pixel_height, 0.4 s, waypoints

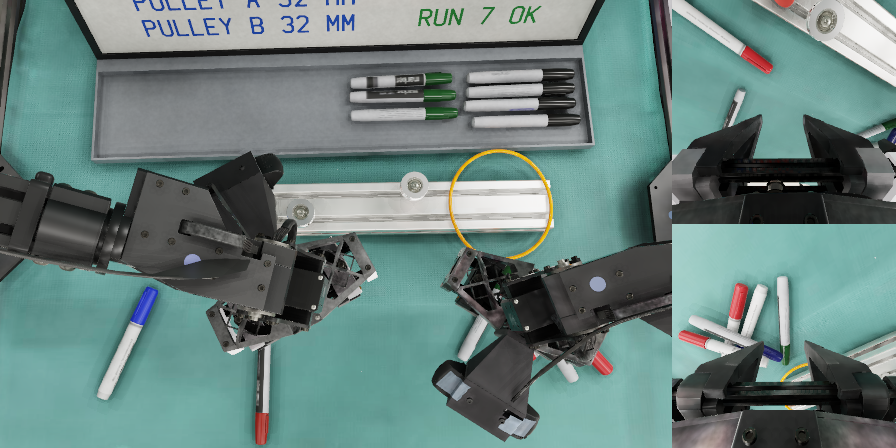R 178 619 29, 2 100 1, -86 1 52, 45. L -37 583 36, 6 100 0, 88 -5 47, 45. Camera 681, -1 98 20, 100 1 0

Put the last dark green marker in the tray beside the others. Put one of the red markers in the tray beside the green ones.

R500308062500500500501 L260380086501543507501
